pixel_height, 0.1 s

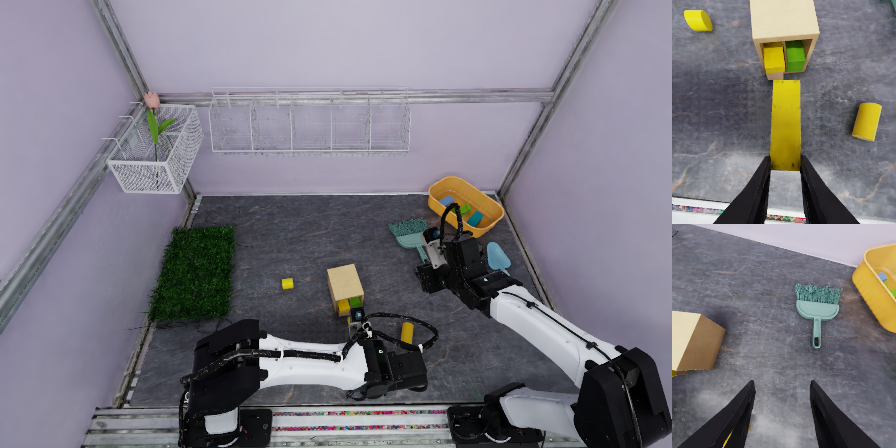R 235 740 464, -24 72 65, 94 0 35, 54. L 54 794 269, -6 82 57, 99 -2 13, 28. Camera 878, 0 77 64, 100 0 0

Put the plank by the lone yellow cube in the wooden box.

R426269139500500500501 L358341078503485504490
